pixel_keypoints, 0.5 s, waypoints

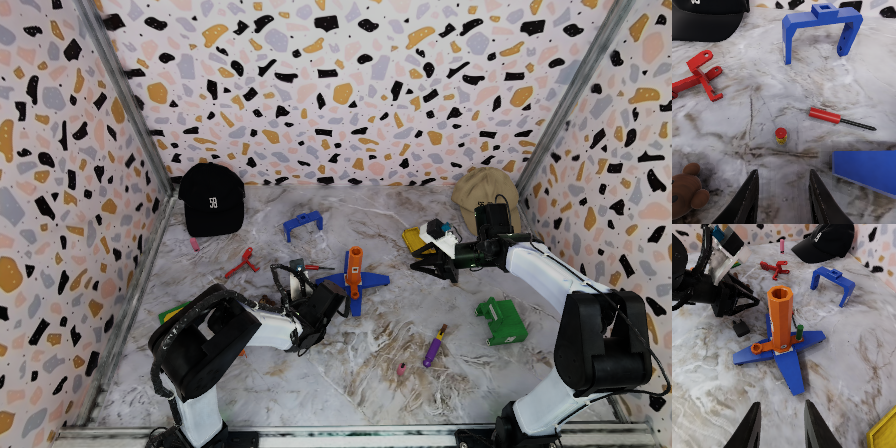R 190 85 860, -86 14 49, 24 -74 63, 30. L -94 166 937, -24 -28 93, 96 -21 19, 35. Camera 867, 3 -65 -76

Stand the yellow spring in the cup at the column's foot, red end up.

R633546500579569497581540502 L472633503474592503450601499
